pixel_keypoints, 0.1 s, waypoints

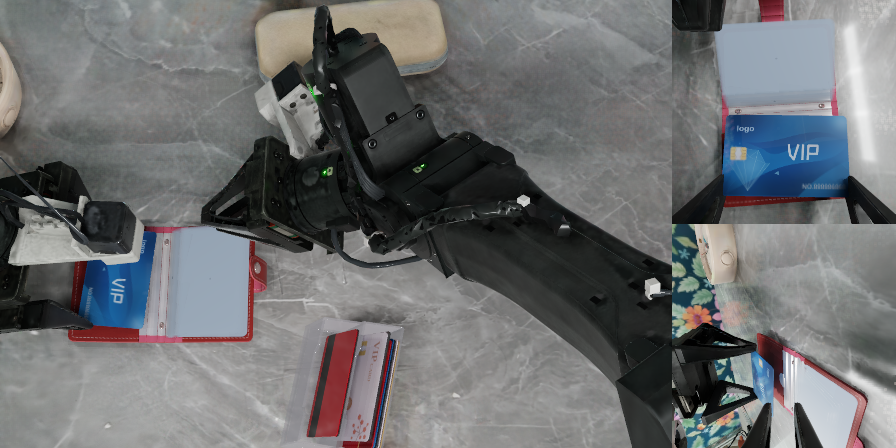R -93 -6 744, -82 18 55, 58 30 76, 18. L -210 40 746, 51 34 79, -7 93 -35, 85. Camera 752, 0 -35 -94

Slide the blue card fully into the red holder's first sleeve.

R514467533382502527415524531 L138500511239660511260493509
